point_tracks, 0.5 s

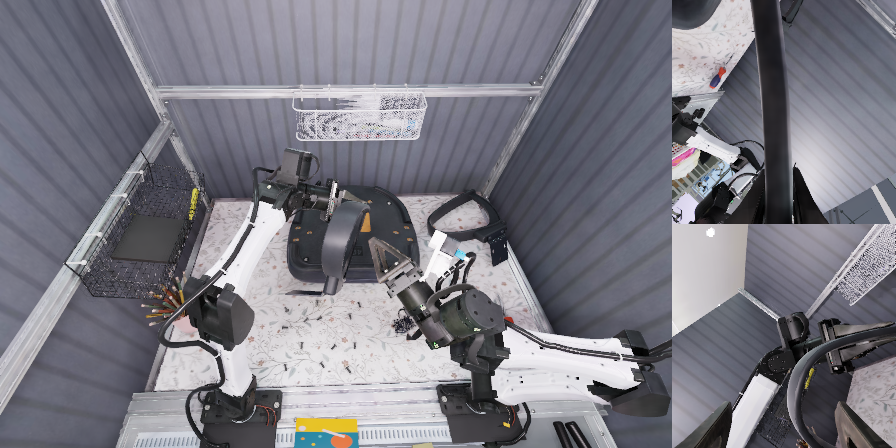R 81 40 539, -54 -79 29, 32 12 94, 73. L 61 -44 714, 95 14 27, 18 -97 -13, 16. Camera 881, -1 -64 -77
0: (420.1, 301.3, 0.504)
1: (374.6, 243.8, 0.495)
2: (383.5, 246.7, 0.583)
10: (313.2, 197.7, 0.681)
11: (362.1, 198.8, 0.711)
12: (359.3, 213.1, 0.716)

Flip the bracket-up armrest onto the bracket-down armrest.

0: (389.5, 291.5, 0.524)
1: (345.0, 236.3, 0.515)
2: (356.9, 240.5, 0.602)
10: (311.4, 197.2, 0.674)
11: (361.0, 201.7, 0.700)
12: (359.4, 209.8, 0.702)
